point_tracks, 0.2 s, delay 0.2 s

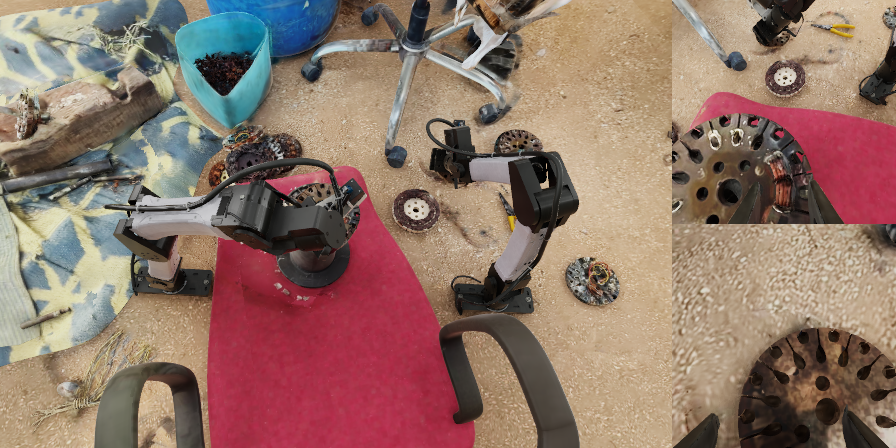R 339 -198 1203, 9 -27 96, 99 9 -7, 75. L 9 -4 772, 54 -13 83, 59 76 -27, 29. Camera 1043, 0 -43 -90
0: (455.6, 163.5, 1.088)
1: (432.1, 157.4, 1.206)
2: (463.6, 159.9, 1.200)
10: (302.7, 230.8, 0.672)
11: (348.0, 231.7, 0.765)
12: (333.1, 212.6, 0.779)

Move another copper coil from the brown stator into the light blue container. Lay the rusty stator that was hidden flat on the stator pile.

0: (453.0, 165.7, 1.103)
1: (430.4, 159.9, 1.222)
2: (461.8, 162.1, 1.214)
10: (302.4, 234.7, 0.687)
11: (347.1, 235.7, 0.780)
12: (332.7, 216.9, 0.793)
